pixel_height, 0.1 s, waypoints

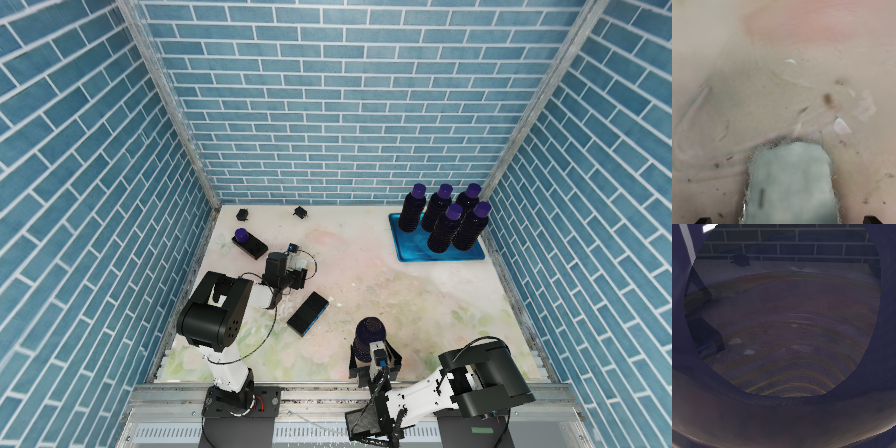R 107 806 235, -17 16 97, 98 0 18, 93. L -128 857 515, 26 62 74, 94 0 -33, 72. Camera 882, 1 76 65, 100 -2 0

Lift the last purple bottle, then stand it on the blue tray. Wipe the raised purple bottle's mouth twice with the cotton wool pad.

R369346076500500500441 L296268025499500500428
